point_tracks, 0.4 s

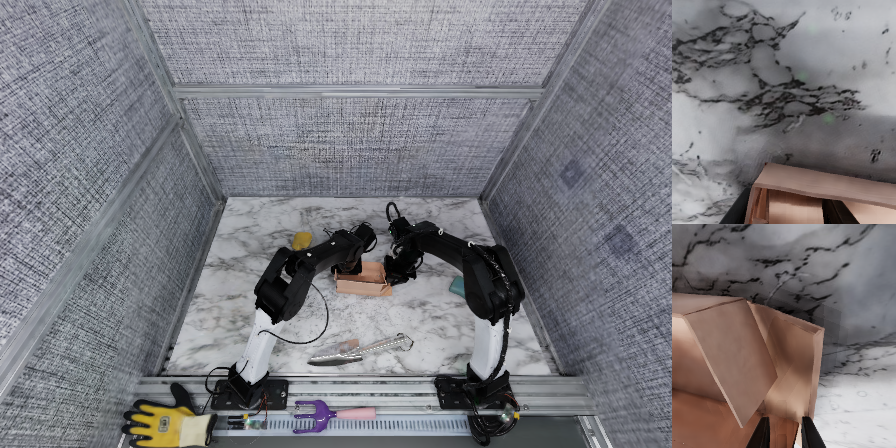R 179 195 934, -29 71 65, 95 26 14, 19. L 26 161 985, -8 40 91, 100 2 8, 40. Camera 881, 0 -64 -77
0: (405.6, 259.8, 0.857)
1: (384.0, 280.8, 0.932)
2: (394.8, 283.5, 0.937)
10: (347.5, 260.2, 0.876)
11: (351.9, 269.6, 0.988)
12: (335.0, 269.5, 0.983)

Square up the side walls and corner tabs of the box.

0: (403.0, 258.6, 0.861)
1: (378.4, 277.8, 0.933)
2: (388.3, 280.9, 0.942)
10: (347.5, 261.6, 0.885)
11: (352.9, 272.6, 0.994)
12: (336.1, 272.4, 0.991)
